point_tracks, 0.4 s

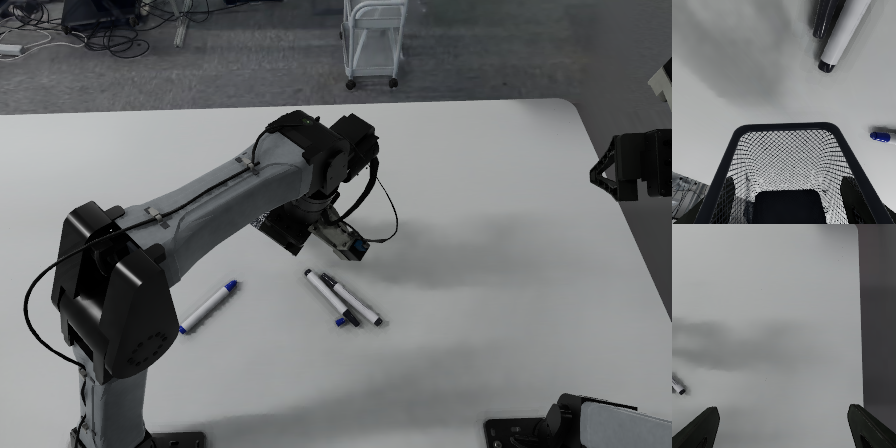R 354 -59 483, -4 1 100, 100 -5 4, 92. L -67 -1 679, -23 28 93, -54 76 -37, 75. Camera 698, 0 -49 -87
0: (742.1, 155.1, 0.363)
1: (590.8, 175.6, 0.481)
2: (683.3, 171.8, 0.486)
10: (307.5, 198.3, 0.567)
11: (278.2, 245.5, 0.661)
12: (311.2, 201.9, 0.696)

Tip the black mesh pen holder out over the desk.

0: (742.2, 155.1, 0.363)
1: (590.9, 175.5, 0.481)
2: (683.3, 171.6, 0.485)
10: (300.9, 182.9, 0.578)
11: (292.2, 242.1, 0.668)
12: (315.0, 201.7, 0.703)
